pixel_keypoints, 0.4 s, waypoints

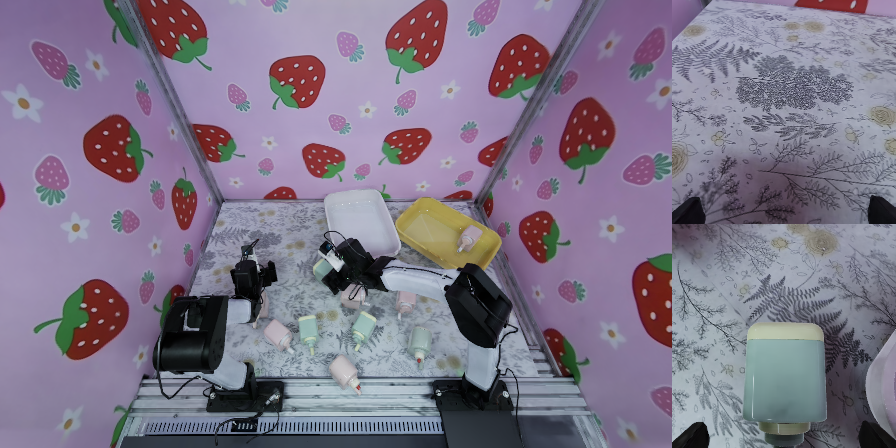R -8 159 903, -50 15 85, 64 -60 48, 84. L -275 148 945, -17 -34 93, 98 -16 12, 90. Camera 889, -1 -64 -77

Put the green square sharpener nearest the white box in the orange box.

R508571554478588546499554549 L417592500
